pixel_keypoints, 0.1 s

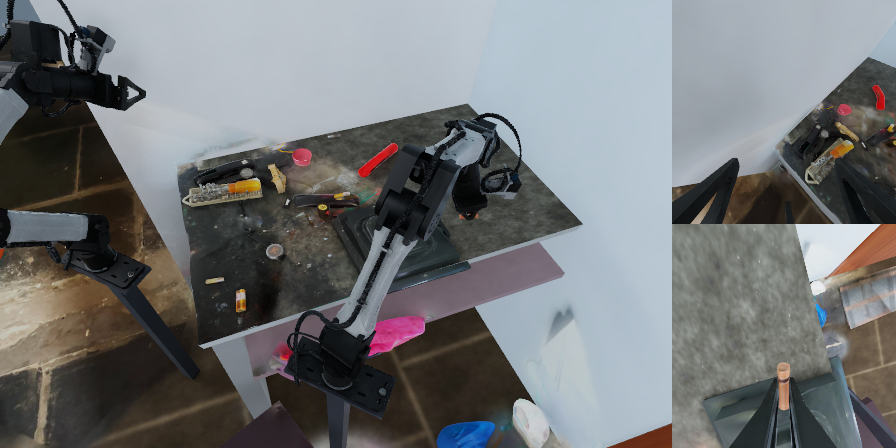R 323 -24 962, 30 62 73, 4 76 -65, 11. L -475 -303 888, 37 -24 90, 90 32 -29, 94. Camera 806, 0 -63 -77

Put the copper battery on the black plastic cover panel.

R598442453602485459606496464 L238292500
